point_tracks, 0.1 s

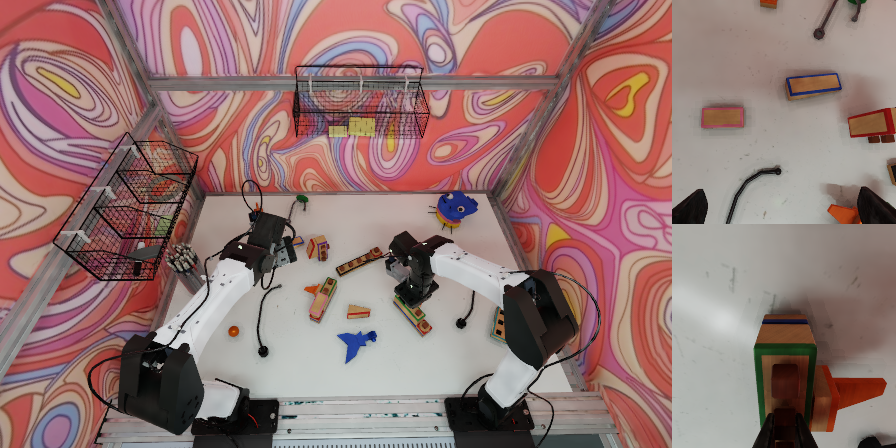R 211 221 882, 1 65 76, 83 -43 36, 13. L -180 83 846, -13 4 99, 95 -28 13, 92. Camera 891, 0 -63 -78
0: (419.3, 280.9, 0.791)
1: (406.8, 305.9, 0.876)
2: (415.5, 299.7, 0.888)
10: (264.8, 257.8, 0.727)
11: (289.4, 248.5, 0.854)
12: (248.7, 260.9, 0.839)

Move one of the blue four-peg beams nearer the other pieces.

0: (420.6, 285.6, 0.796)
1: (409.7, 309.0, 0.883)
2: (414.9, 305.2, 0.891)
10: (264.8, 257.7, 0.727)
11: (289.4, 248.5, 0.854)
12: (248.7, 260.9, 0.839)
